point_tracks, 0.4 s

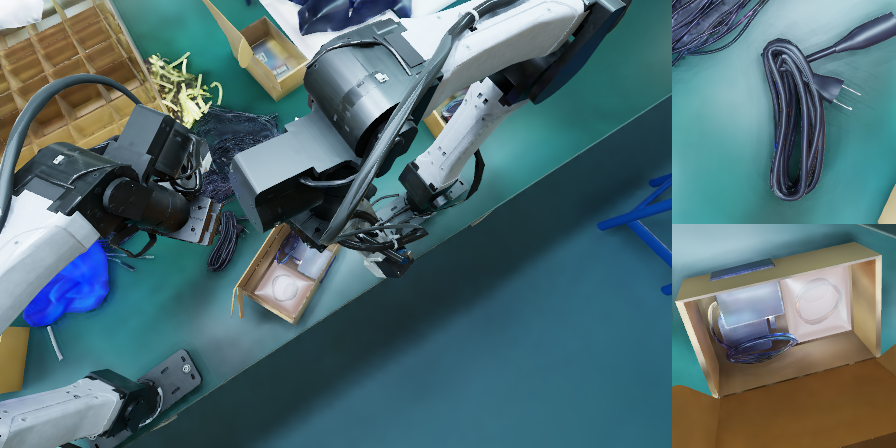R -21 7 484, -16 41 90, -64 65 -41, 42. L -225 -3 583, 3 14 99, 97 22 -6, 66. Camera 703, -1 -31 -95
0: (334.6, 182.7, 0.376)
1: (335.5, 214.0, 0.497)
2: (304.8, 244.7, 0.471)
10: (156.8, 208.5, 0.464)
11: (221.1, 228.2, 0.580)
12: (170.0, 216.5, 0.586)

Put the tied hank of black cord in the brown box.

0: (327.4, 195.0, 0.365)
1: (326.7, 222.5, 0.486)
2: (301.1, 258.8, 0.459)
10: (164.9, 210.6, 0.474)
11: (227.1, 229.5, 0.590)
12: (176.9, 217.9, 0.596)
